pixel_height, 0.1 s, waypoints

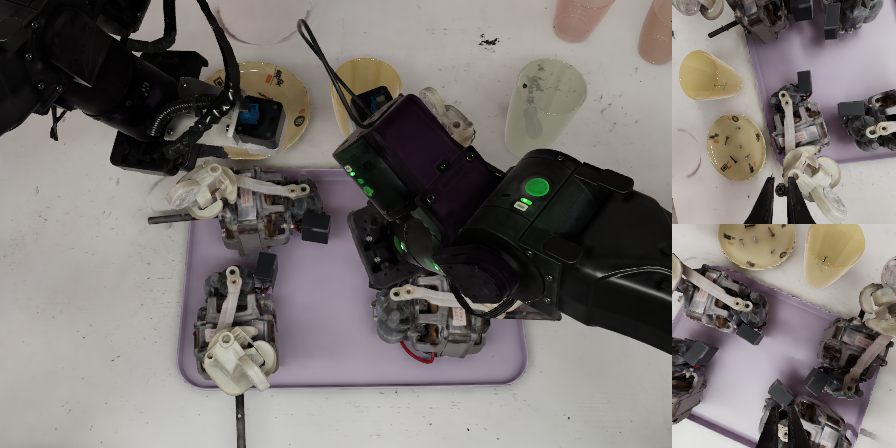R 52 556 275, -20 85 48, 91 -2 41, 5. L -109 531 342, 43 88 18, -23 30 -93, 8. Camera 728, 0 90 44, 100 0 0

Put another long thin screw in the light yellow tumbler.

R368168181494499499495 L238158226503499469496
